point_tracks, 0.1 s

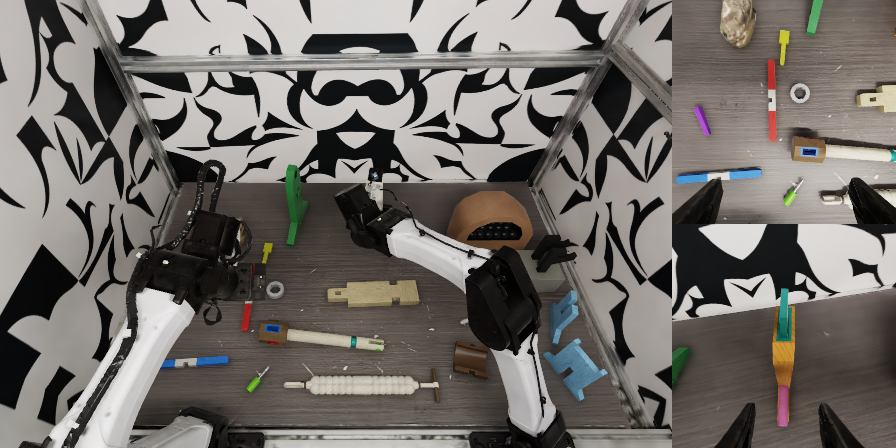R 90 -36 955, 17 -29 94, 98 15 -12, 44. L -196 116 748, 1 19 98, 100 0 -1, 90. Camera 882, 0 -63 -78
0: (367.8, 223.3, 0.842)
1: (359.3, 207.5, 0.959)
2: (384.8, 211.3, 0.951)
10: (216.0, 280.2, 0.630)
11: (263.7, 283.4, 0.748)
12: (207.5, 283.2, 0.749)

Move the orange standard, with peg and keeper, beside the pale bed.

0: (363.8, 221.9, 0.853)
1: (357.8, 204.7, 0.969)
2: (382.8, 208.9, 0.959)
10: (216.0, 280.3, 0.630)
11: (263.7, 283.5, 0.747)
12: (207.4, 283.3, 0.749)
